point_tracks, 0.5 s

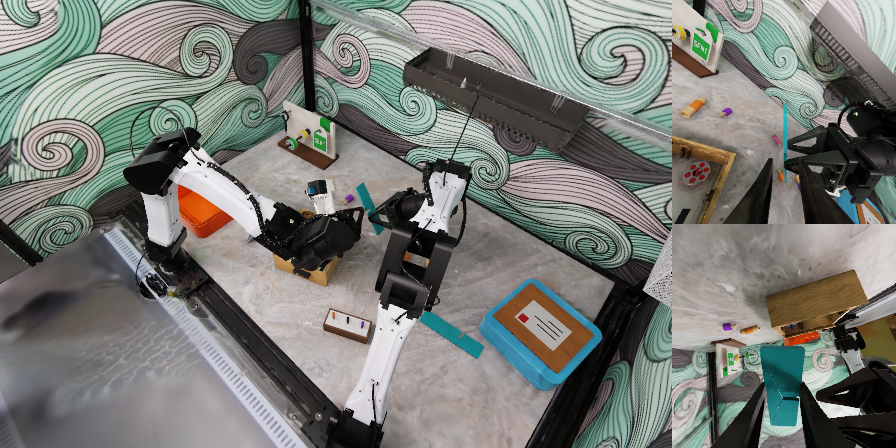R 97 -23 886, -73 13 67, -54 50 -68, 35. L 43 -27 843, 53 -49 69, 73 -14 -67, 29. Camera 821, 0 -64 -77
0: (421.0, 206.5, 0.805)
1: (381.9, 209.1, 0.904)
2: (371.2, 220.1, 0.867)
10: (325.8, 239.7, 0.760)
11: (363.3, 210.4, 0.826)
12: (346.9, 213.8, 0.859)

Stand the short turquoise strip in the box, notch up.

0: (421.0, 206.6, 0.805)
1: (381.1, 210.3, 0.901)
2: (372.4, 219.2, 0.871)
10: (333.9, 233.4, 0.776)
11: (369.2, 205.3, 0.844)
12: (353.0, 209.3, 0.876)
